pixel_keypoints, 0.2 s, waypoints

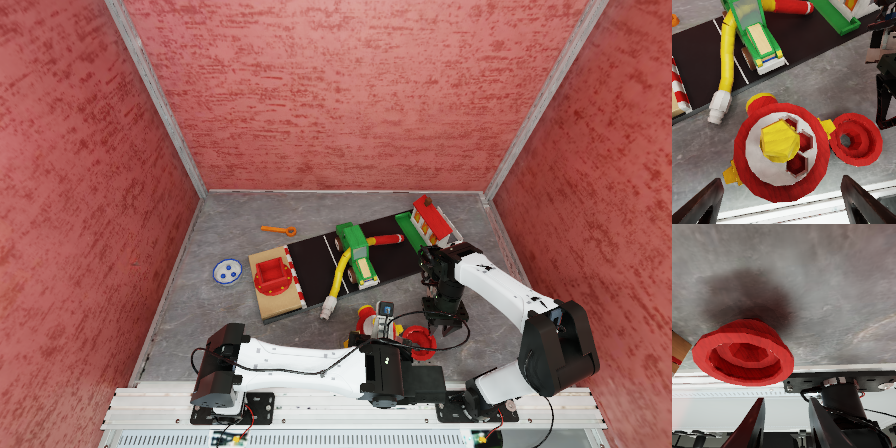R 266 281 791, -3 86 51, 100 5 -2, 31. L 94 259 685, 9 -9 99, 99 11 -8, 83. Camera 886, 1 -63 -78

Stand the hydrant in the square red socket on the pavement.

R610612506592660506609662506 L546712507565671509517664504
